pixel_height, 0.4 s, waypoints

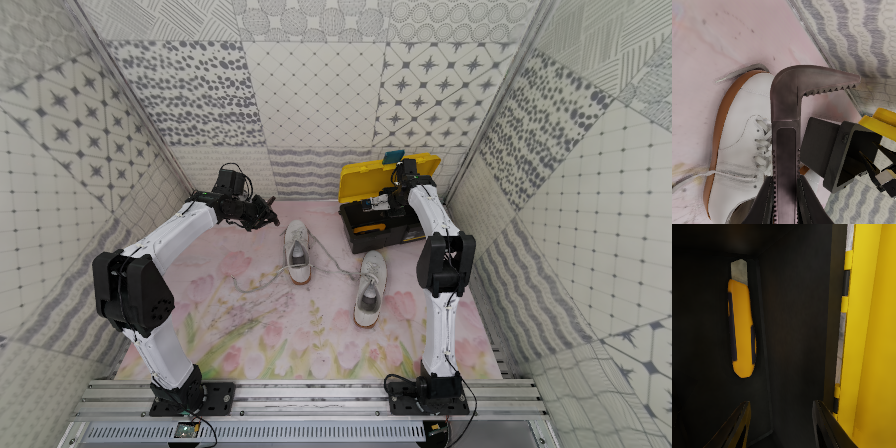R 177 652 610, -27 85 45, -16 -50 85, 48. L -213 609 525, 46 75 47, 63 -65 43, 18. Camera 800, 0 78 63, 100 -1 0

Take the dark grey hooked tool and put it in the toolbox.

R389206198492514509501 L283216232521513466482
